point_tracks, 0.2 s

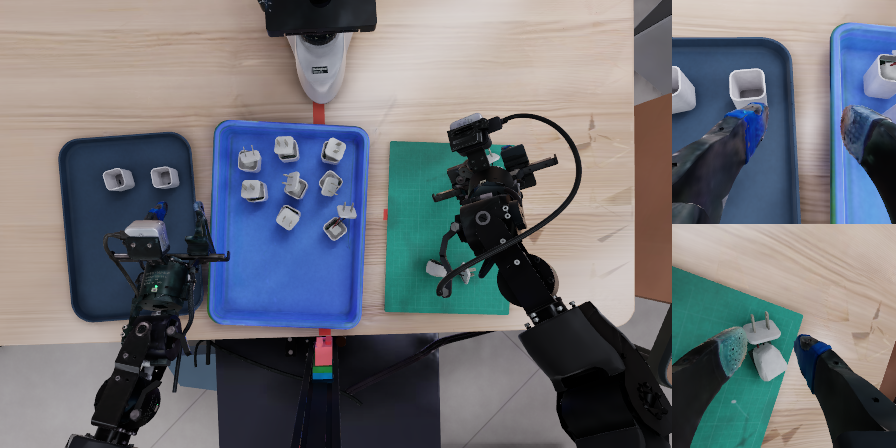R 237 -103 652, 29 -52 81, 84 -27 -48, 35. L -233 -27 637, 0 -88 47, 100 -1 -1, 46. Camera 724, 2 3 -100
0: (490.5, 192.4, 0.555)
1: (472.8, 162.8, 0.665)
2: (508.7, 150.5, 0.639)
10: (165.8, 281.8, 0.580)
11: (202.8, 206.1, 0.637)
12: (158.7, 206.4, 0.637)

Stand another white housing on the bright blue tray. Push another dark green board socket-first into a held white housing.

0: (490.4, 192.5, 0.555)
1: (472.5, 163.1, 0.665)
2: (508.8, 150.6, 0.639)
10: (151.9, 263.9, 0.580)
11: (181.6, 188.3, 0.638)
12: (138.4, 193.9, 0.638)
